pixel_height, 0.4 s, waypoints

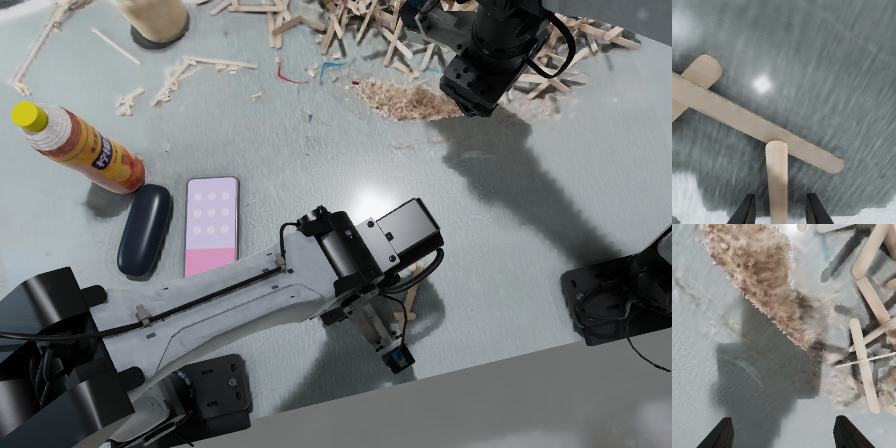R 110 605 288, 1 100 0, 62 0 79, 59. L -55 693 59, -2 100 -1, -86 -2 -51, 30. Camera 707, -11 97 20, 99 11 0

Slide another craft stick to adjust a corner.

R483090102500500500501 L355284015500499499494
